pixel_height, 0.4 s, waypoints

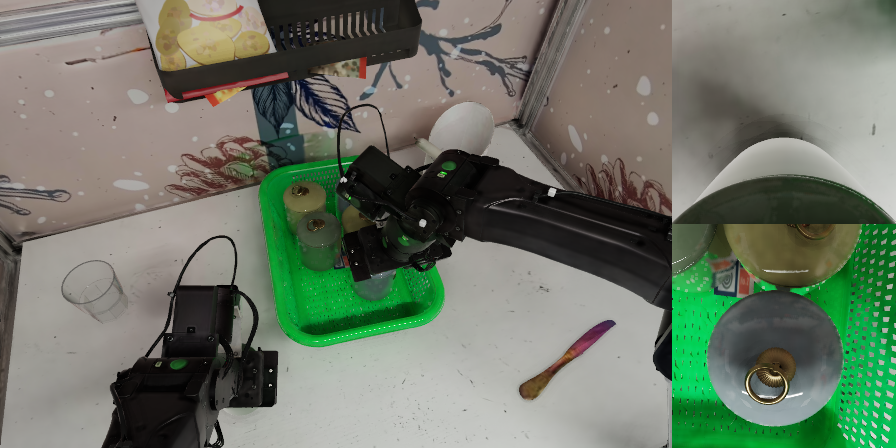R 77 569 378, -10 94 34, 96 -1 30, 87. L -145 627 217, 0 93 36, 100 0 1, 79. Camera 717, 0 79 61, 100 0 0

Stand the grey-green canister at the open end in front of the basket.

R381268102500500500500 L237378076500500500484
